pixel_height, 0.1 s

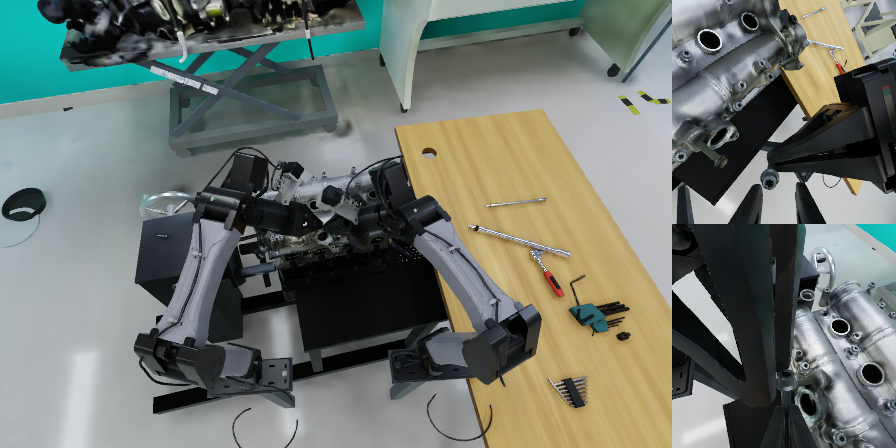R -30 688 402, -82 55 13, 16 0 99, 5. L -62 660 396, 71 67 22, 68 -58 -44, 24. Camera 981, -2 86 51, 100 2 0

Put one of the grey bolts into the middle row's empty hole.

R329228290500500499495 L315222315504497503499
